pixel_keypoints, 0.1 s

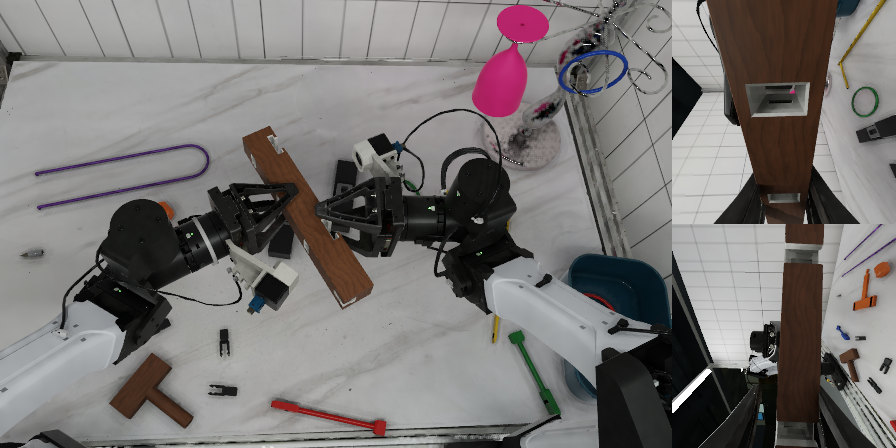R -15 -7 651, -100 -1 -7, -7 42 91, 50. L -60 -30 669, 85 -44 29, -8 44 89, 32. Camera 849, 6 -42 -90

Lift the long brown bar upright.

R595501504501482510499517502 L364527499452474491452451507
